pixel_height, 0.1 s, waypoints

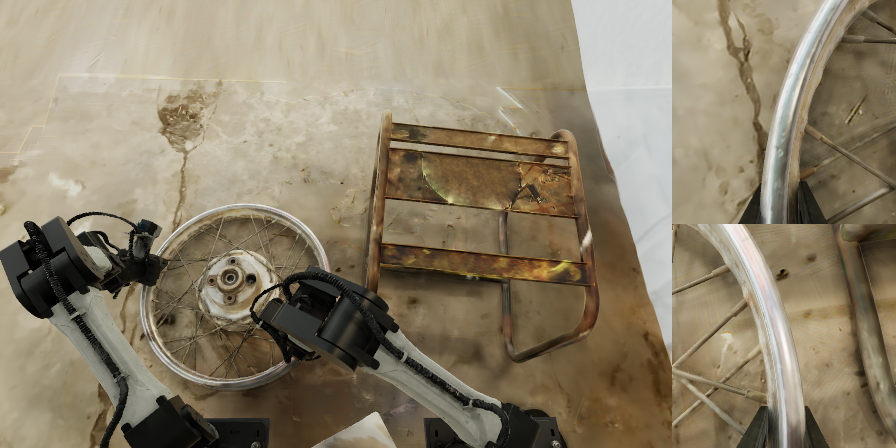R -35 997 259, 16 84 52, 95 1 -31, 21. L -447 1012 394, 24 83 51, 94 -7 -33, 21. Camera 1059, 0 90 44, 100 1 0

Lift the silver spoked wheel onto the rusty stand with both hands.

R321305075508500498479 L153252068509501506479
